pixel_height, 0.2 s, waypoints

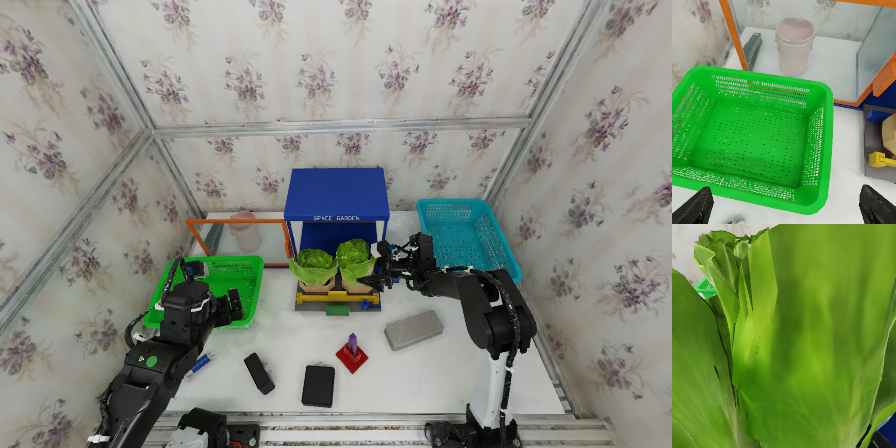R 60 743 467, -97 20 15, 16 4 99, 75. L -305 617 317, -17 60 78, 98 1 21, 96. Camera 860, -2 75 66, 100 3 0

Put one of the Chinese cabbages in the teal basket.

R363267120502502499470 L214297243500500500500
